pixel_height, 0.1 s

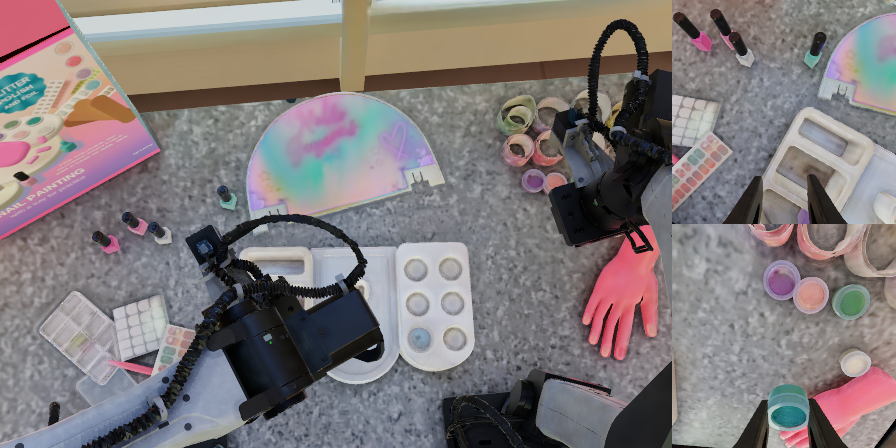R 289 733 196, 1 100 5, 96 -3 27, 27. L -105 707 99, -28 83 48, 86 0 51, 31. Camera 815, 0 97 25, 100 0 0

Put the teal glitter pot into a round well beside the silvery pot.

R550238090503497504495 L214278107501507501501
